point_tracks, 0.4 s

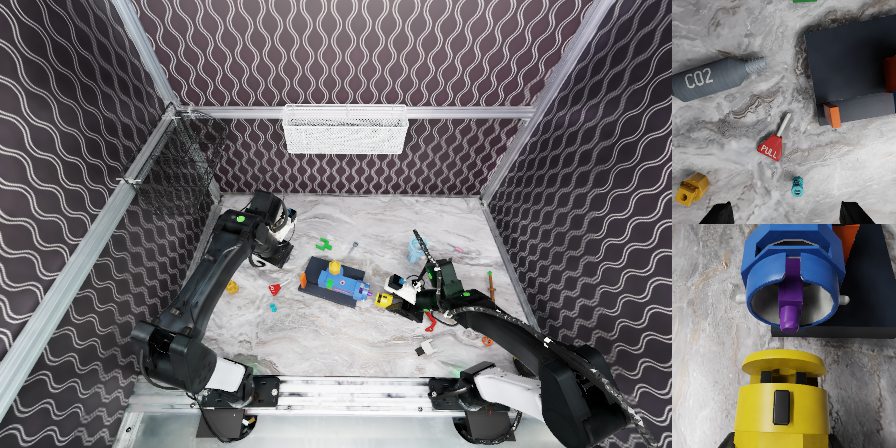R 165 230 823, -71 23 66, 31 -74 59, 38. L -163 84 778, 8 32 94, 89 40 -22, 54. Camera 890, 0 -62 -79
0: (430.1, 300.2, 0.743)
1: (390.0, 311.4, 0.806)
2: (393.8, 293.5, 0.840)
10: (263.4, 242.9, 0.665)
11: (288.8, 259.7, 0.770)
12: (266.5, 248.5, 0.786)

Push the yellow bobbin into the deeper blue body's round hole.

0: (429.4, 298.0, 0.743)
1: (390.4, 302.3, 0.817)
2: (391.8, 296.1, 0.828)
10: (263.3, 243.0, 0.665)
11: (288.9, 259.7, 0.770)
12: (266.5, 248.4, 0.786)
